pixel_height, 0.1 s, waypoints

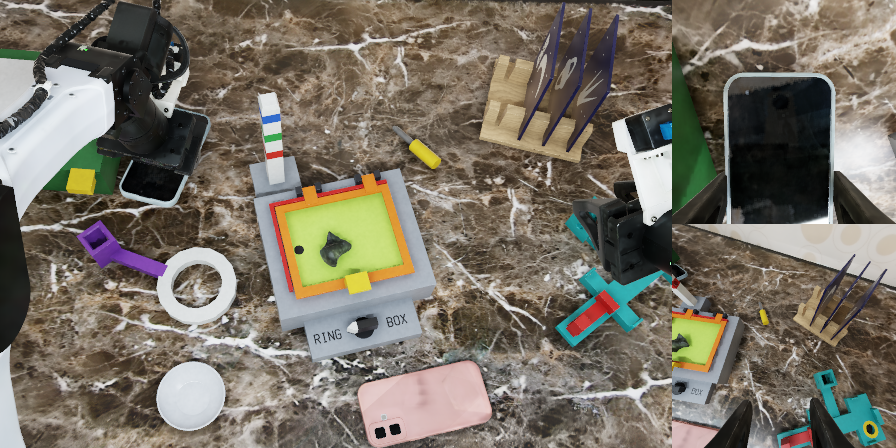R 283 613 298, -28 66 70, 92 -1 38, 43. L -191 800 447, 6 97 22, 97 0 -25, 74. Camera 850, 3 92 40, 100 -4 0

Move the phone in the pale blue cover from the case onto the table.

R604200237500500500501 L188146044517509495460
